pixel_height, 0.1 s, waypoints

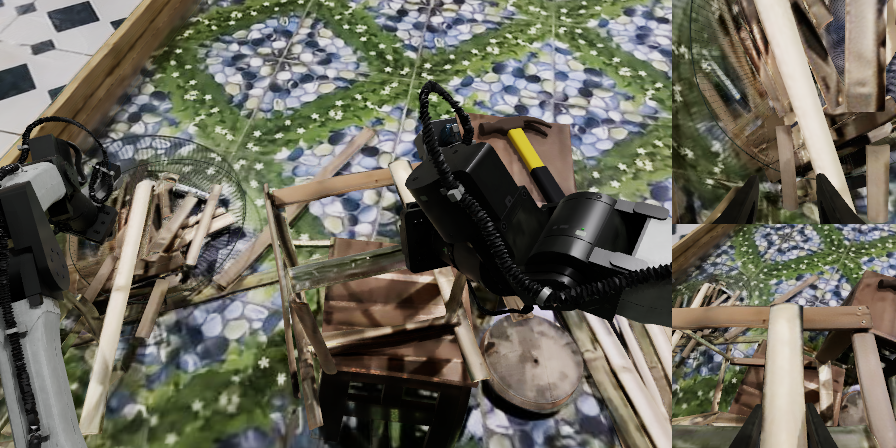R 99 471 358, -22 64 74, 97 4 26, 29. L -460 793 570, -8 95 30, 95 16 -27, 41. Camera 961, 0 80 59, 100 0 0

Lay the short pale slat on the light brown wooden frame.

R422211494502503497495 L099250121489492502499
